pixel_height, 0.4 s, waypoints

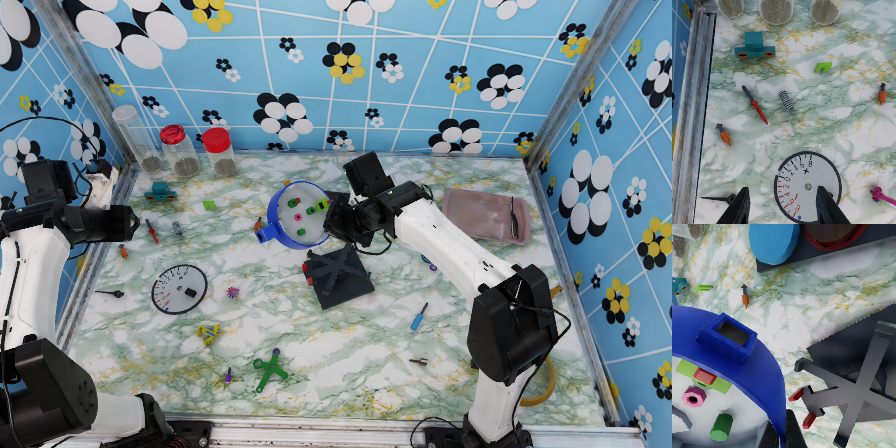R -6 719 474, -52 80 29, 79 58 -19, 4. L -414 676 461, 5 81 59, 100 -6 0, 42. Camera 884, 1 83 56, 100 -1 0

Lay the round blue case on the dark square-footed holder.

R362258140460528449496 L116231203488502507501
